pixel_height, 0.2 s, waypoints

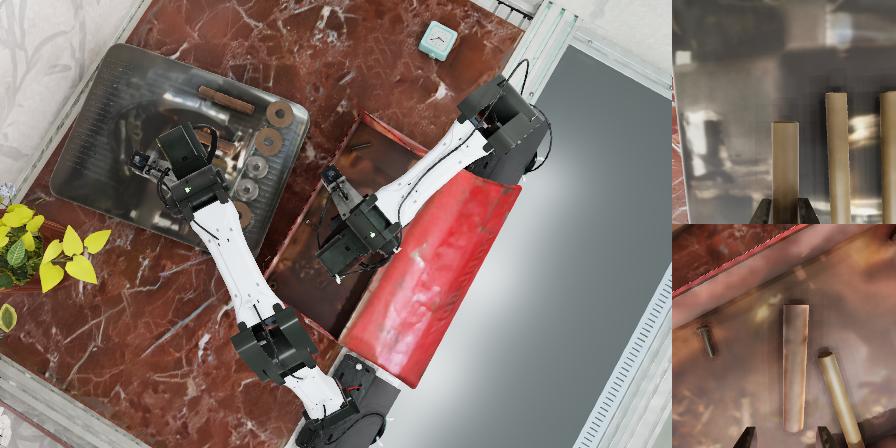R 28 1209 147, -17 96 23, 83 1 56, 33. L -268 1149 189, -36 93 12, 40 4 91, 14. Camera 1292, 0 99 11, 100 0 0

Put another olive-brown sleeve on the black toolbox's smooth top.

R357219067500502498499 L182187142506497504486
